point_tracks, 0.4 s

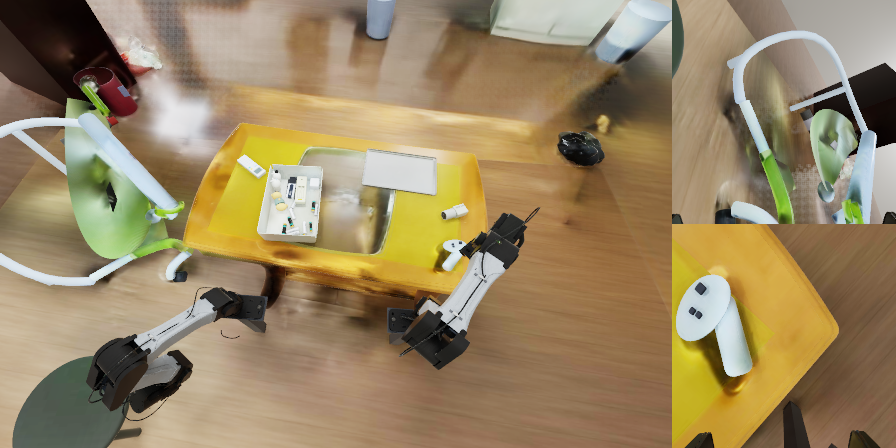R 430 110 858, 34 25 91, 55 73 -41, 64. L -660 430 932, -89 -33 32, 12 -83 -54, 92. Camera 1433, 2 -48 -88
0: (485.4, 255.1, 0.749)
1: (470.0, 250.3, 0.875)
2: (491.2, 272.3, 0.840)
10: (157.8, 375.2, 0.894)
11: (127.3, 346.3, 0.902)
12: (136.5, 366.6, 0.963)

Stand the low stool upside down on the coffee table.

0: (485.5, 255.0, 0.749)
1: (469.9, 250.1, 0.875)
2: (491.5, 272.4, 0.840)
10: (164.3, 391.2, 0.915)
11: (127.9, 369.1, 0.905)
12: (142.7, 381.7, 0.982)
